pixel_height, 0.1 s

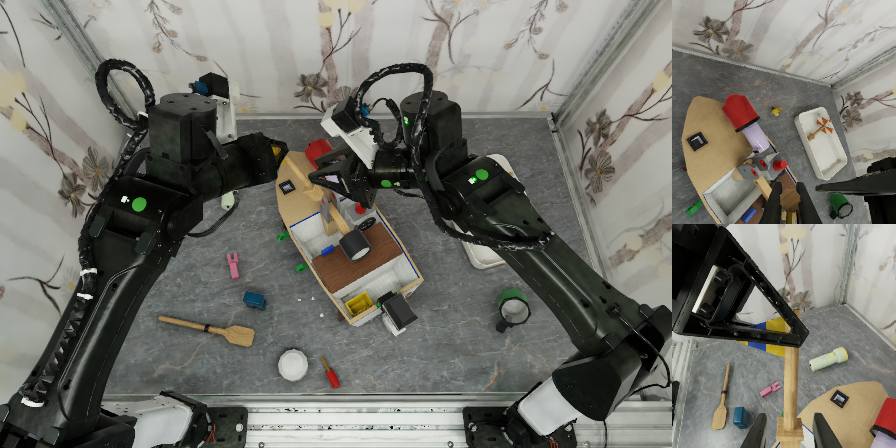R -24 518 352, -91 35 23, 29 12 95, 30. L -89 496 374, 53 51 68, 80 -57 -19, 11. Camera 858, 0 89 45, 100 0 0

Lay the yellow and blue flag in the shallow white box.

R311169334499501504501 L278150362500500500489
